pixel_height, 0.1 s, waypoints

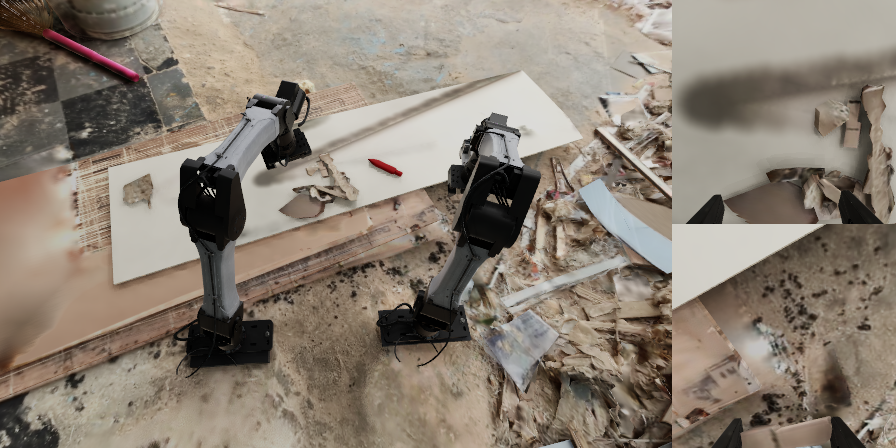R 322 820 522, -1 100 9, 99 2 -12, 54. L -138 772 603, -3 96 26, 93 -6 36, 73. Camera 891, -1 88 47, 100 1 0

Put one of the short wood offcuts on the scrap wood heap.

R474193081507487502495 L300161115498499506499
